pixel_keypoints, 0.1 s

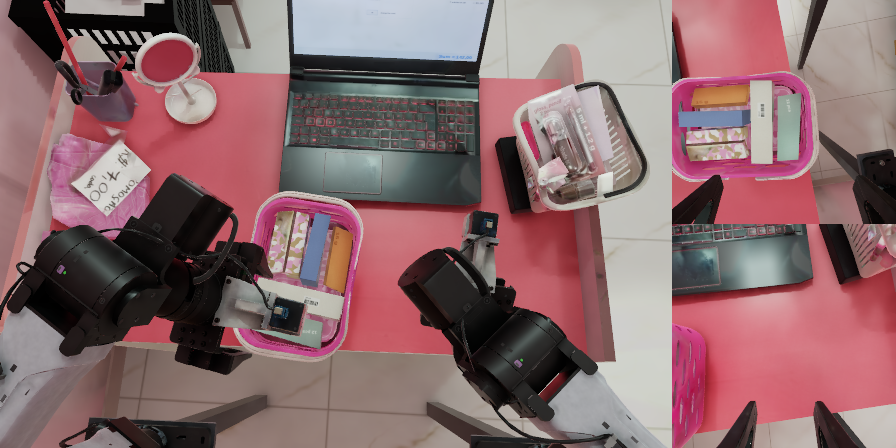R 166 78 661, 11 -24 96, 98 16 -7, 41. L -100 108 587, 43 32 85, -23 94 -25, 94. Camera 844, -3 -28 -96

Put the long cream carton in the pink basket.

R635641500597579500646591500 L352599502406708496433564502
